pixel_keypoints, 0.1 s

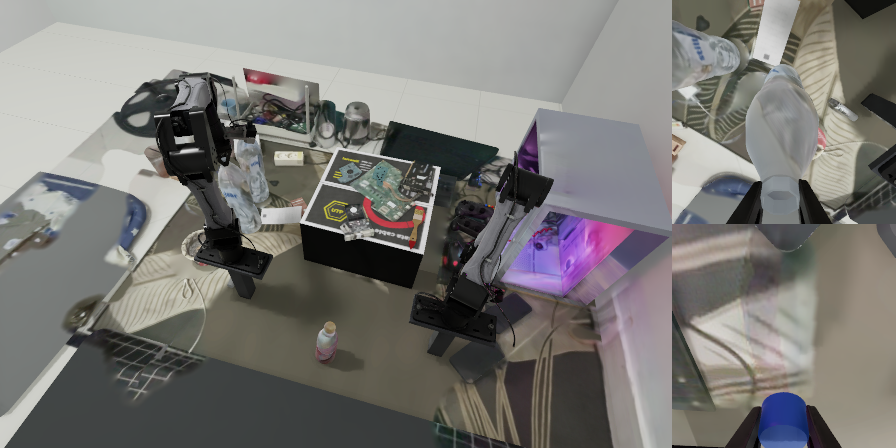R 373 237 1127, 0 62 78, -26 76 -60, 31. L -332 -192 1072, 5 58 81, 34 76 -56, 25. Camera 1083, 0 -62 -78

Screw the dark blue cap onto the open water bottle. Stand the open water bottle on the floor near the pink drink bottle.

R629584500619604498618621503 L383368479398421484394410479
